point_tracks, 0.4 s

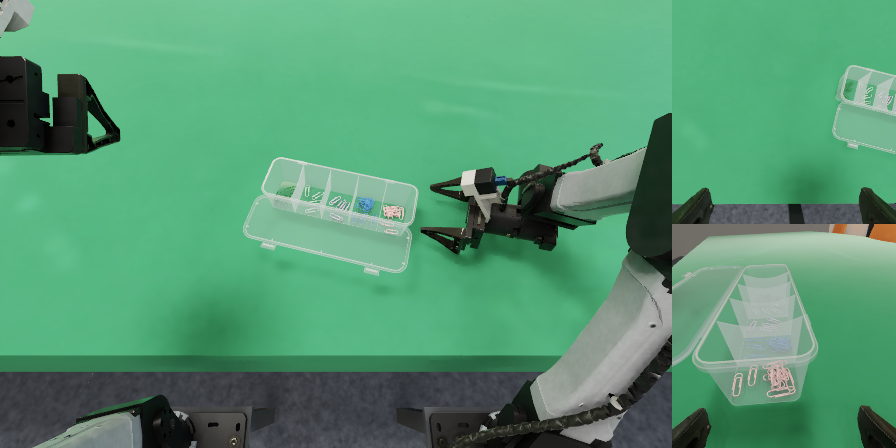R 177 -28 608, -93 -17 31, 31 -84 45, 93. L -268 -88 322, 1 -2 100, 100 -1 -1, 93. Camera 568, 1 -46 -89
0: (503.7, 220.0, 0.571)
1: (426.7, 235.0, 0.582)
2: (437.6, 184.8, 0.634)
10: (-104.2, 84.1, 0.202)
11: (118.5, 132.6, 0.322)
12: (2.7, 133.9, 0.322)

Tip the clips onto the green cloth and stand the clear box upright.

0: (497.9, 222.5, 0.583)
1: (422.5, 235.6, 0.594)
2: (434.3, 186.5, 0.646)
